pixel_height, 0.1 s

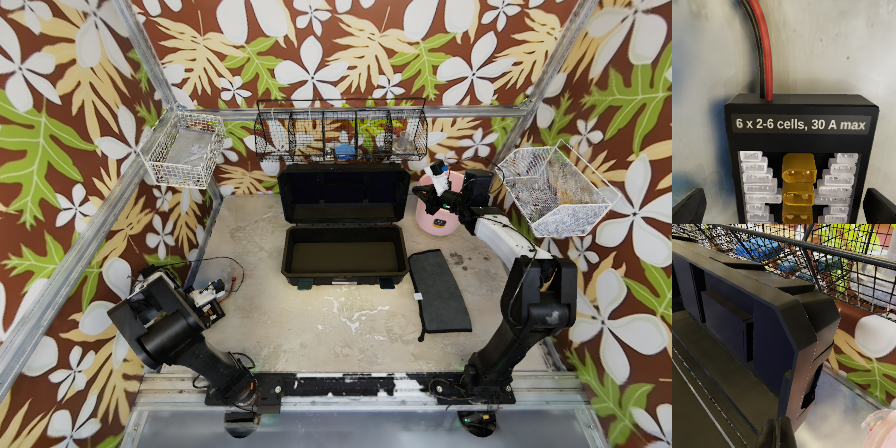R 242 614 618, -66 31 68, 72 1 69, 0. L -443 849 315, 6 99 9, 64 3 -77, 92. Camera 874, -1 78 62, 100 2 0

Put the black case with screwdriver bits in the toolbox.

R416191260500500500500 L204316019496499497501
